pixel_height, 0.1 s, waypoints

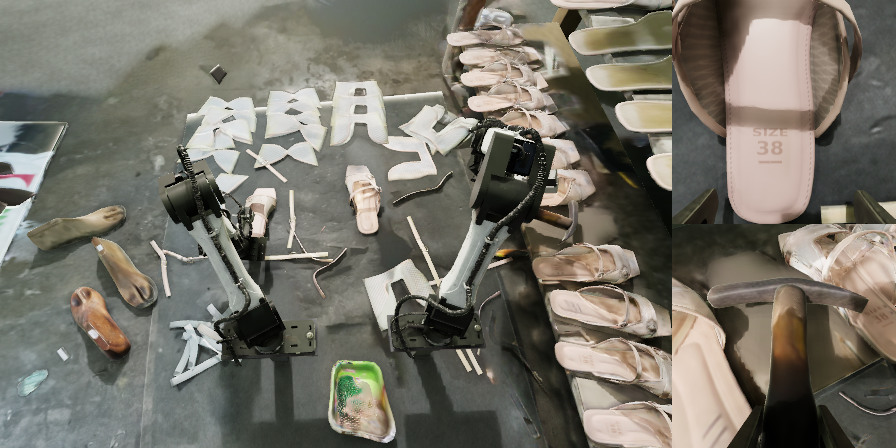R 461 792 467, 75 58 -33, -39 -2 -92, 34. L -258 1024 470, 10 90 43, 99 -5 -13, 84. Camera 1056, 0 88 47, 100 0 0

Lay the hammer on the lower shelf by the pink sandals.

R522214232501500499466 L249245016507500505501
